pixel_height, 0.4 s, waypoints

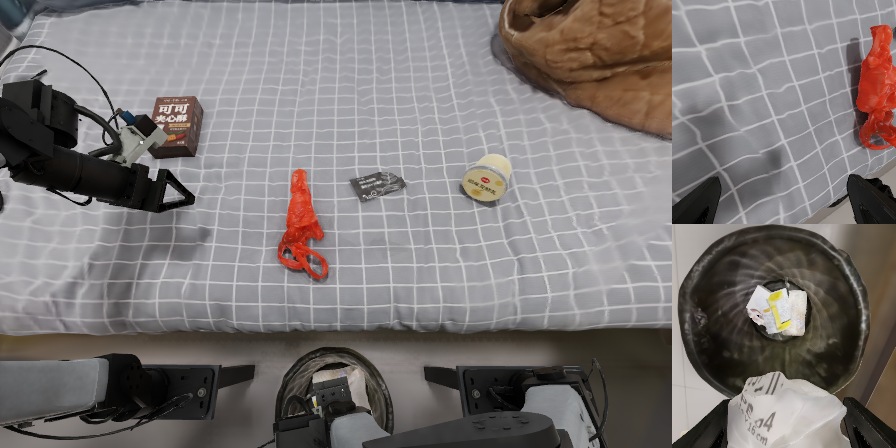R -14 707 -109, -10 99 -3, -19 1 98, 79. L -300 448 257, 43 87 22, 88 -36 -30, 91. Camera 1113, -1 91 41, 100 1 0

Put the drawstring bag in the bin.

R336401229501500497495 L151132662500467498501
